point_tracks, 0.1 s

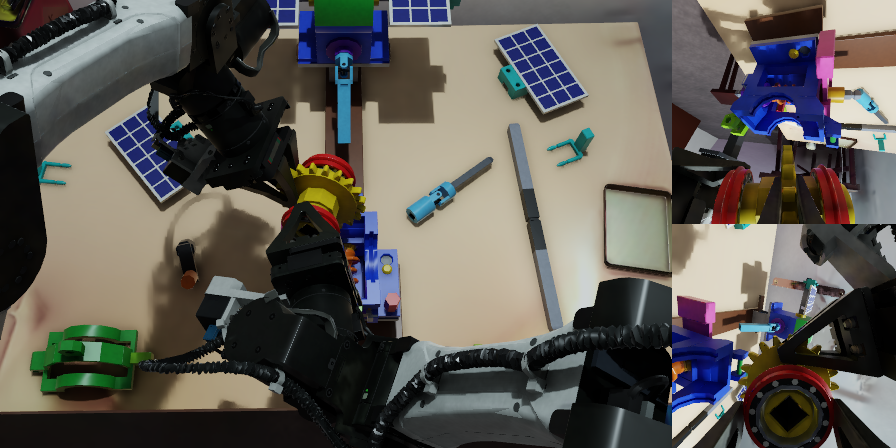R -25 11 667, -12 -71 69, -22 -66 -72, 61. L -48 -31 706, 48 63 61, 24 -77 60, 10. Camera 856, -1 -41 -91
0: (323.7, 333.1, 0.584)
1: (320.7, 259.6, 0.696)
2: (300.8, 207.3, 0.638)
10: (225.0, 112.8, 0.632)
11: (294.6, 184.5, 0.715)
12: (286.9, 205.3, 0.697)

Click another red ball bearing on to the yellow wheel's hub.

0: (331.0, 319.0, 0.593)
1: (327.1, 235.4, 0.690)
2: (317.7, 209.5, 0.661)
10: (223.8, 120.6, 0.629)
11: (291.7, 200.1, 0.704)
12: (286.1, 213.6, 0.691)
